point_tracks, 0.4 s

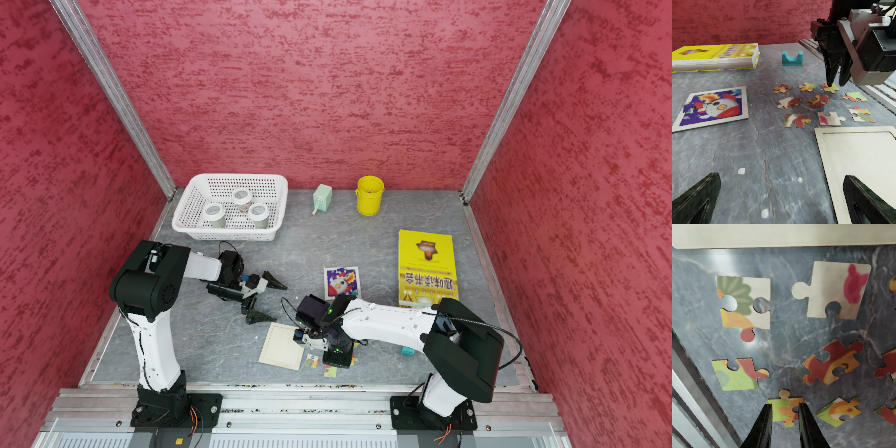R 9 339 802, 0 63 77, 19 -76 62, 18. L -165 225 877, 95 29 6, -21 78 -59, 93. Camera 866, 1 -63 -78
0: (339.9, 338.1, 0.709)
1: (338.2, 361.9, 0.790)
2: (341.0, 346.8, 0.814)
10: (237.0, 291.3, 0.870)
11: (271.4, 322.4, 0.844)
12: (284.0, 285.4, 0.911)

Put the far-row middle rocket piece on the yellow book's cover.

0: (340.5, 337.1, 0.706)
1: (338.7, 360.8, 0.787)
2: (341.4, 346.2, 0.810)
10: (237.6, 291.6, 0.870)
11: (272.4, 322.5, 0.844)
12: (284.6, 285.3, 0.911)
